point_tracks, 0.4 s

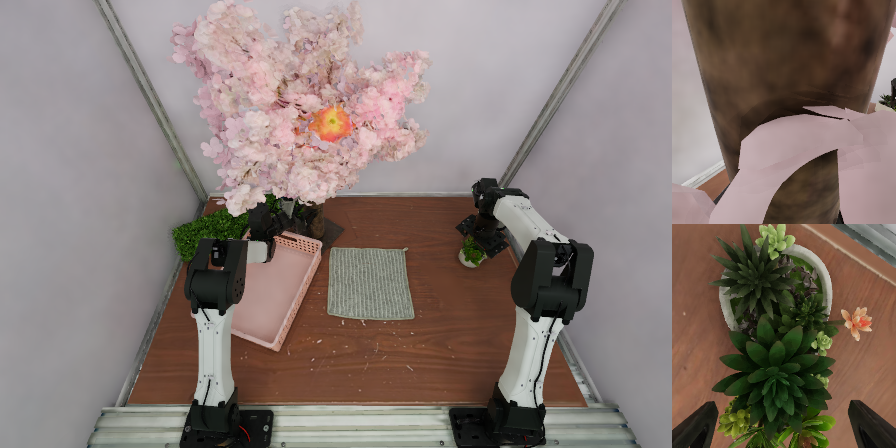R 446 66 883, 24 52 82, 51 65 -57, 90. L -76 -57 903, 80 -46 38, 59 60 -54, 53. Camera 797, 0 -64 -77
0: (485.4, 225.4, 0.784)
1: (464.7, 233.5, 0.914)
2: (492.6, 257.7, 0.851)
10: (279.4, 223.3, 0.858)
11: (318.6, 212.7, 0.884)
12: (306.2, 199.9, 0.923)

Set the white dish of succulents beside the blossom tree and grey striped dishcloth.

0: (483.3, 233.4, 0.835)
1: (465.1, 238.5, 0.965)
2: (491.3, 262.0, 0.904)
10: (279.4, 223.3, 0.858)
11: (315.0, 209.0, 0.895)
12: (309.5, 203.3, 0.912)
